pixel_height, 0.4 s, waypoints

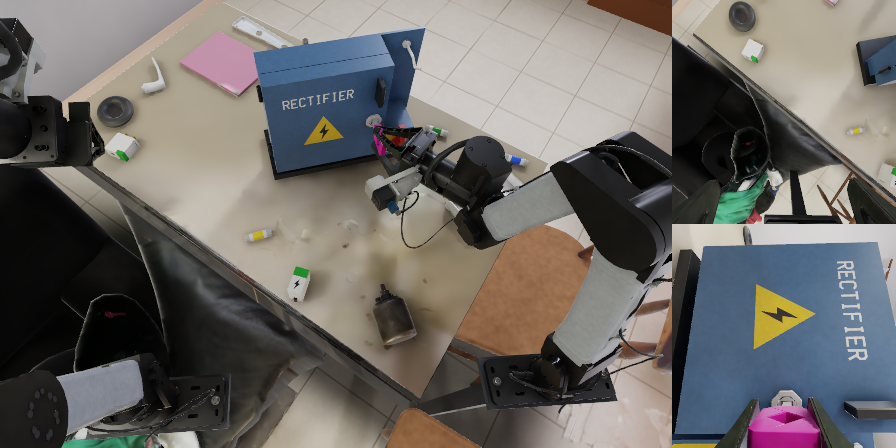R 86 551 459, -80 0 60, 1 -100 1, 36. L -325 389 305, -5 89 46, 100 1 8, 92. Camera 693, 2 88 47, 100 -2 0

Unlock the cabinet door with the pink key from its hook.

R378137143501501500513 L057148304500500500500
